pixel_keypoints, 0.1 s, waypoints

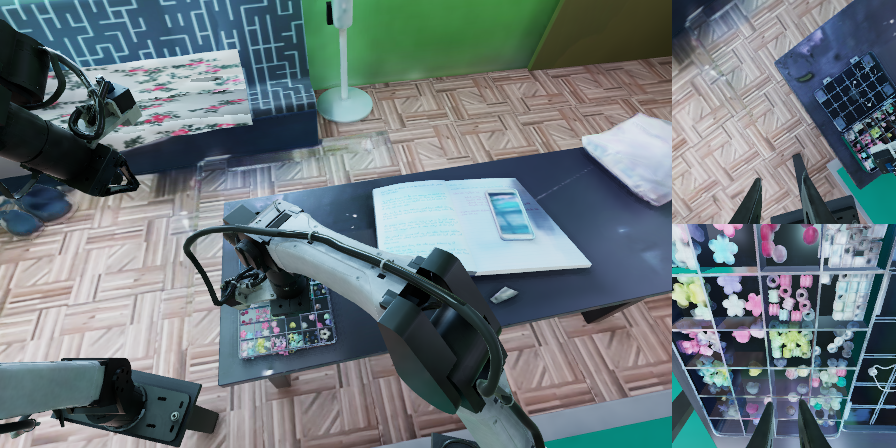R -74 151 659, 3 57 82, -13 -81 57, 16. L -320 -64 531, 18 21 96, 90 36 -25, 26. Camera 674, 0 -55 -84

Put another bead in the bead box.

R465559437473625444470588455 L213386500301445499277428501
